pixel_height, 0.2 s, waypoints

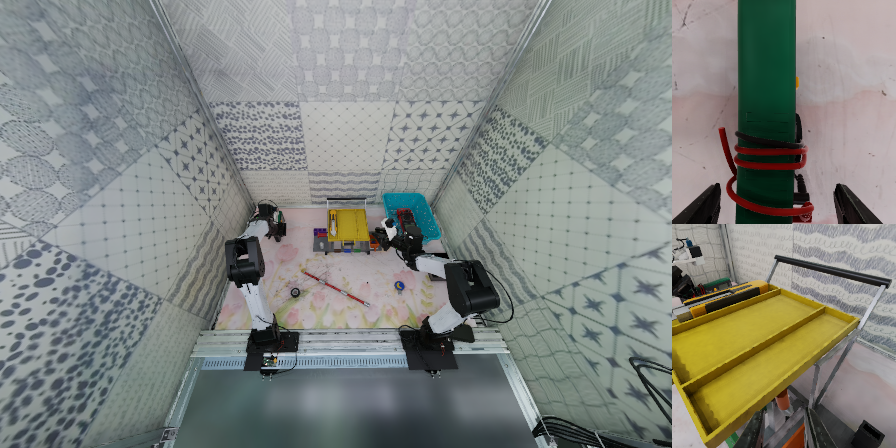R 190 719 535, -71 23 67, 68 0 73, 25. L -320 820 619, -2 87 50, 100 1 3, 74. Camera 887, 0 77 63, 100 0 0

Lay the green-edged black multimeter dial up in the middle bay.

R376232168500500500501 L278231067500500500501
